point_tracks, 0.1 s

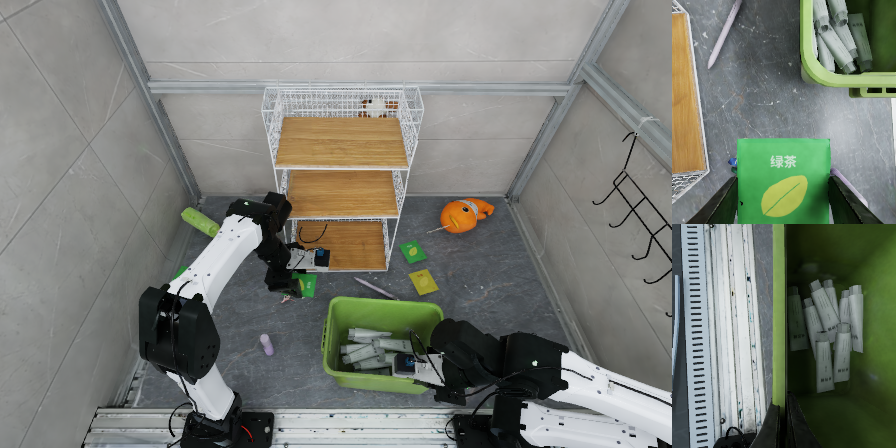R 167 316 679, -50 47 73, 9 -81 58, 3. L -87 140 801, 40 65 65, -10 73 -68, 61. Camera 883, 0 -65 -76
0: (463.8, 370.5, 0.592)
1: (418.3, 385.5, 0.673)
2: (417.7, 373.3, 0.686)
10: (274.0, 252.7, 0.723)
11: (296.8, 297.5, 0.773)
12: (302.8, 268.6, 0.828)

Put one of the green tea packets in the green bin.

0: (463.9, 370.4, 0.592)
1: (418.3, 384.6, 0.673)
2: (417.8, 374.0, 0.685)
10: (287.5, 257.4, 0.693)
11: (311.2, 295.4, 0.758)
12: (313.4, 280.3, 0.786)
